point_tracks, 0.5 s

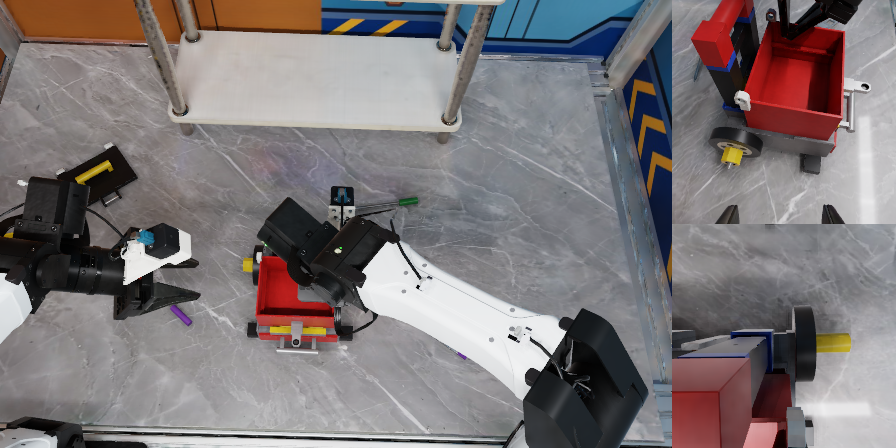R 3 74 830, 0 10 100, 100 4 0, 3. L -194 74 782, 80 15 58, 14 89 -43, 43. Camera 890, 2 -43 -90
0: (338.4, 276.1, 0.711)
1: (329.6, 276.4, 0.830)
2: (346.2, 277.0, 0.830)
10: (95.6, 270.6, 0.713)
11: (190.5, 302.1, 0.769)
12: (188.6, 257.8, 0.796)

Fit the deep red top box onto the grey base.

0: (339.7, 276.7, 0.717)
1: (332.1, 281.7, 0.836)
2: (346.2, 281.9, 0.836)
10: (95.5, 270.6, 0.713)
11: (190.5, 302.4, 0.769)
12: (188.6, 257.5, 0.796)
